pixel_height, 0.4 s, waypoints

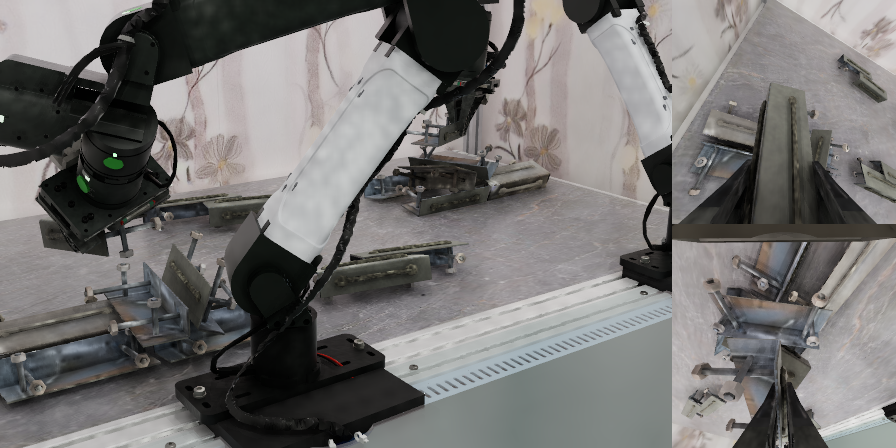R 207 273 1389, -10 99 -4, 90 7 -43, 9. L -238 253 792, -34 68 65, 66 -32 68, 56. Camera 401, 0 30 95, 100 0 0

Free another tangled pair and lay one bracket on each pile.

R454135116500496504491 L111264109508494496459
